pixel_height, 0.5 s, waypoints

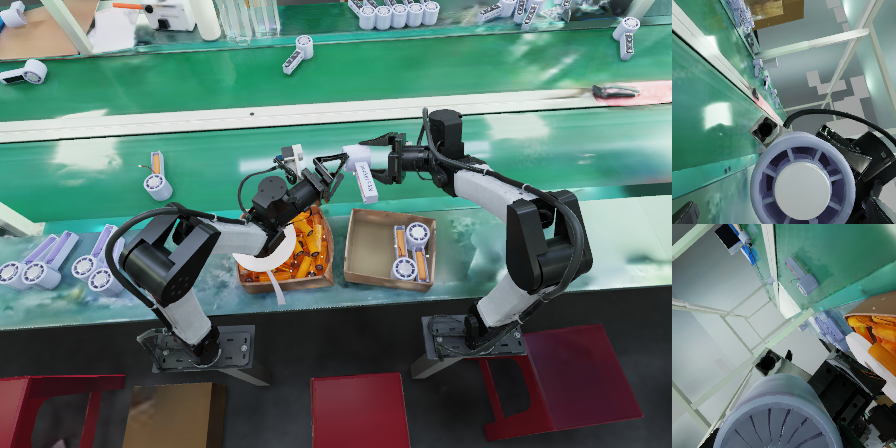R 52 678 525, -95 24 22, 5 79 -62, 58. L -2 689 504, 76 -4 65, 11 -98 -18, 91. Camera 899, -2 89 46, 100 2 0

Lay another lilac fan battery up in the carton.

R365157221500500500459 L345161222502499499501
